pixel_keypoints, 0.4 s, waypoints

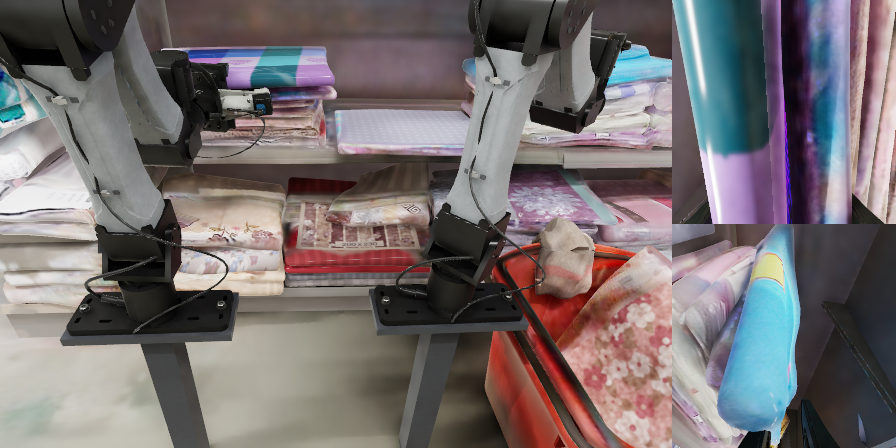R 413 -279 785, 19 -51 84, -11 -86 -50, 23. L -202 -254 755, 20 -60 77, 0 79 61, 65. Camera 319, 3 -84 -54

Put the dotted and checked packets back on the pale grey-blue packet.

R715298566704286549705270564 L361331500394325498386260502
